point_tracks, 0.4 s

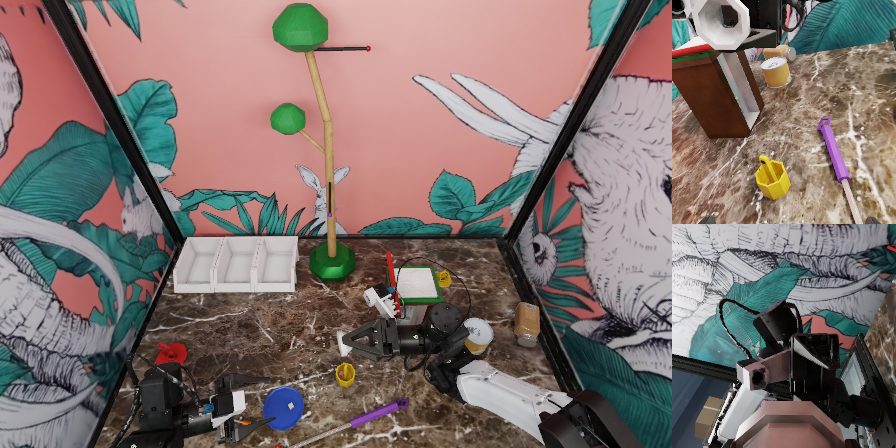R 23 230 650, -100 2 -5, -4 50 86, 45. L -133 335 637, 94 -9 32, 25 84 -48, 64. Camera 882, -1 -70 -71
0: (408.3, 339.7, 0.657)
1: (348.9, 338.5, 0.622)
2: (346.6, 345.1, 0.678)
10: (198.6, 416.6, 0.598)
11: (269.4, 424.0, 0.616)
12: (263.1, 376.0, 0.657)

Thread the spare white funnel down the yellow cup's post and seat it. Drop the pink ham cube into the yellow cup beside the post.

0: (408.0, 341.8, 0.655)
1: (347.7, 344.2, 0.639)
2: (347.0, 346.0, 0.656)
10: (228.4, 388.8, 0.612)
11: (297.1, 393.3, 0.604)
12: (287.2, 346.2, 0.641)
